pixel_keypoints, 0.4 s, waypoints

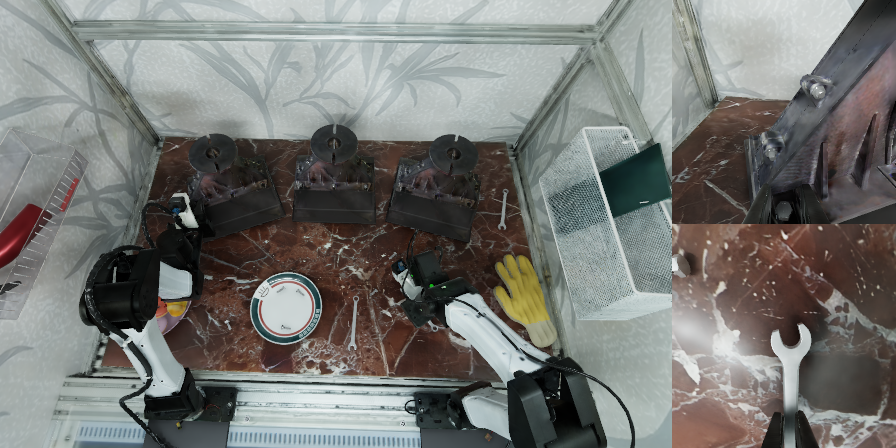R 204 203 892, -1 27 96, 83 -53 16, 8. L -373 -53 957, -9 -83 54, 100 -9 2, 19. Camera 927, -1 -43 -90

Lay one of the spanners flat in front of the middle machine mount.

R563575501549590500554581501 L350535454364478470352480471
